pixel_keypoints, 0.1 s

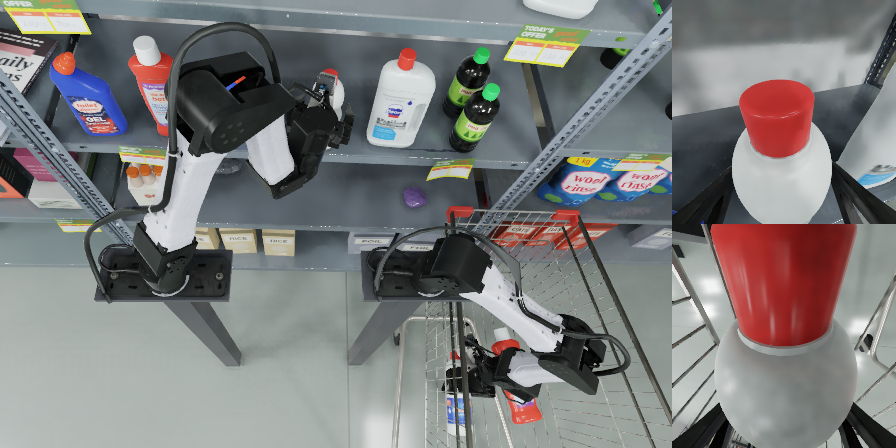R 333 449 1213, -29 56 78, 96 15 25, 80. L -20 -245 921, 21 -75 63, 96 27 -1, 85. Camera 476, 9 -42 -90

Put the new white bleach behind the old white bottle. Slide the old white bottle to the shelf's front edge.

R647728500607746500636749499 L476377500514331500467313500
